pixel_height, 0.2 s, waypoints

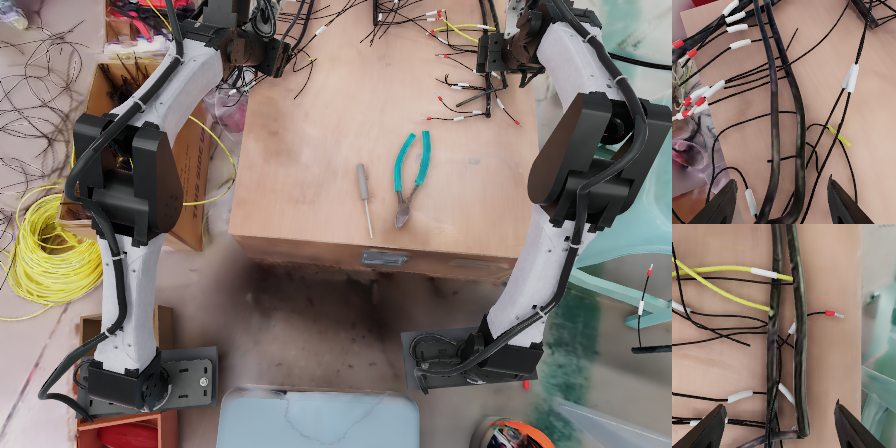R 349 669 534, 11 87 47, 99 -10 -4, 75. L -103 669 550, 32 74 58, 88 -1 -48, 63. Camera 731, 3 96 28, 100 -3 0

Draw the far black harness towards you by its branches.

R500064054500500500501 L275051056500500500499
